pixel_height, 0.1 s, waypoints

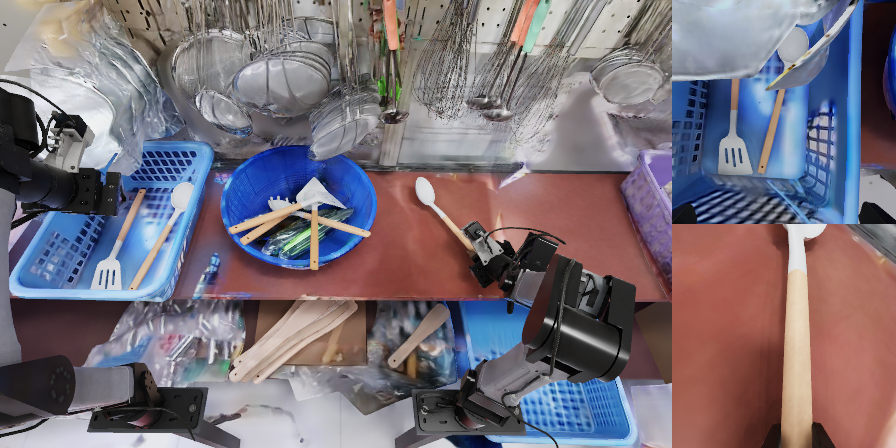R 345 797 464, -21 61 77, 79 -36 50, 17. L -395 519 397, -2 87 48, 100 3 0, 92. Camera 825, 1 83 56, 100 -2 0

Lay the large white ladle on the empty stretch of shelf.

R475253021498503500483 L095198306
